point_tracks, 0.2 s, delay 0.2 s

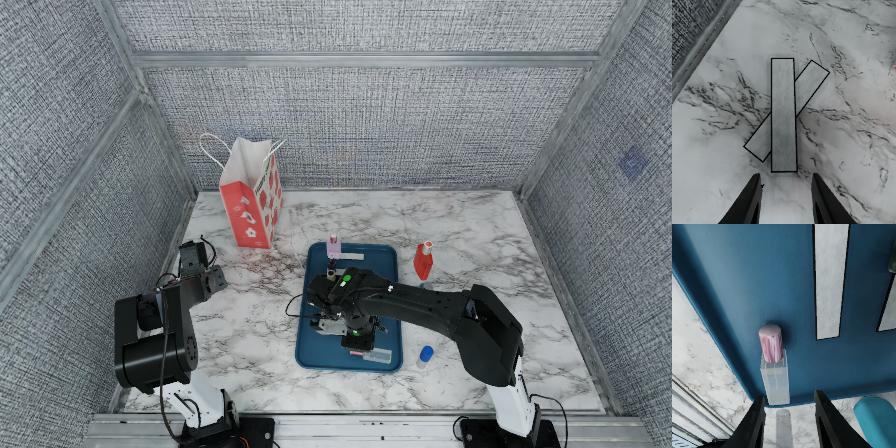R 67 276 837, 18 61 77, 22 -79 58, 36. L -358 161 979, -26 11 96, 88 -37 28, 37. Camera 896, -1 -63 -78
0: (357.6, 319.3, 0.745)
1: (362.0, 351.2, 0.821)
2: (366.0, 328.4, 0.853)
10: (202.7, 284.1, 0.864)
11: (217.4, 277.4, 0.987)
12: (197.2, 285.9, 0.971)

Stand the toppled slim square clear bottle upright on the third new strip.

0: (360.0, 326.2, 0.754)
1: (366.9, 359.1, 0.826)
2: (369.8, 336.6, 0.860)
10: (202.7, 284.0, 0.864)
11: (217.3, 277.3, 0.987)
12: (197.3, 285.8, 0.971)
